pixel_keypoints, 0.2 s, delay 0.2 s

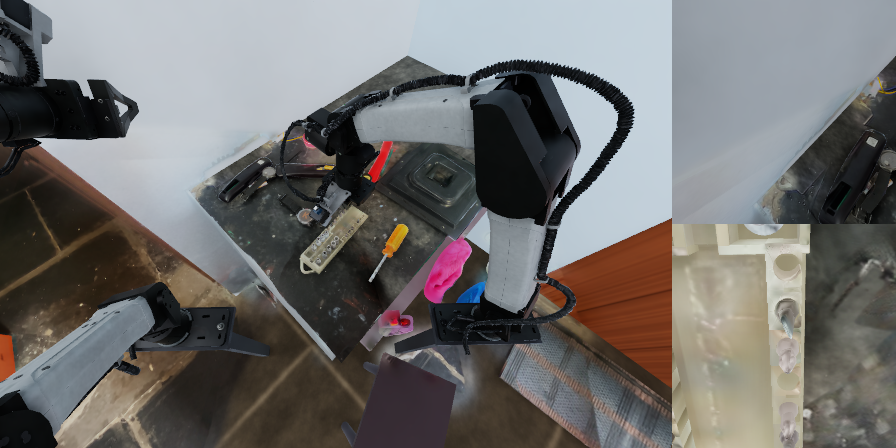R 27 -47 625, -1 50 86, -78 -54 31, 3. L -355 -175 378, -1 -46 89, 100 2 2, 94. Camera 565, 1 -50 -87

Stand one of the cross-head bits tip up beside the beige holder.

R520407420519465435513460432 L171333500302326500224323500
